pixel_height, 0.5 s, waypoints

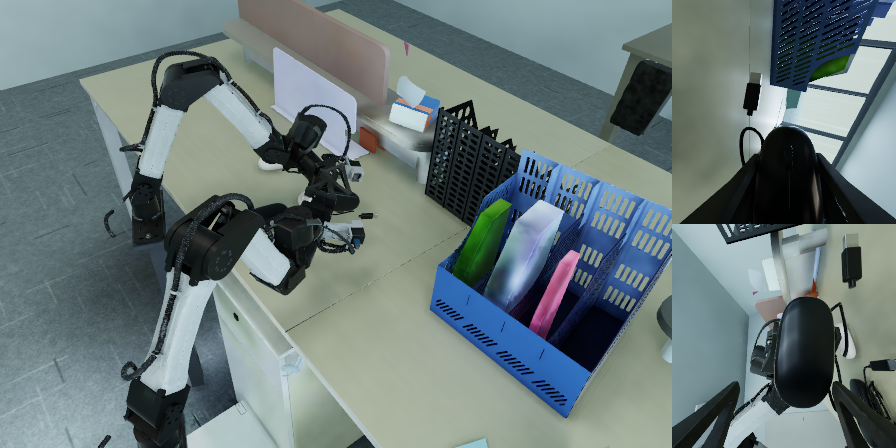R -28 755 927, 25 -2 97, -19 98 7, 94. L 17 782 960, 61 22 -76, 26 -96 -8, 56. Camera 911, 0 67 75, 100 0 0

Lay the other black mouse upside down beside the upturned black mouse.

R326200140496499503501 L343199133500501499460
